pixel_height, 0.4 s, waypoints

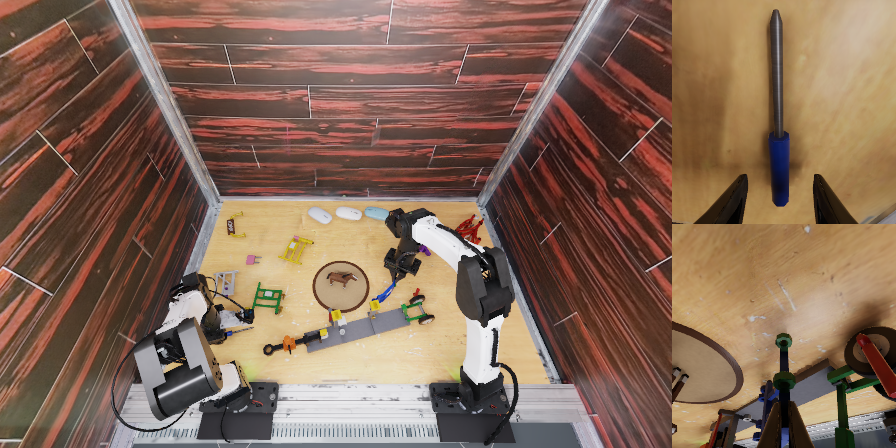R 192 818 427, -12 97 -21, 86 0 -50, 8. L -351 879 275, -5 100 -2, 28 -1 -96, 45. Camera 911, 0 78 62, 100 0 0

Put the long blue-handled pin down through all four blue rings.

R396278094500500500492 L220335018501499500501
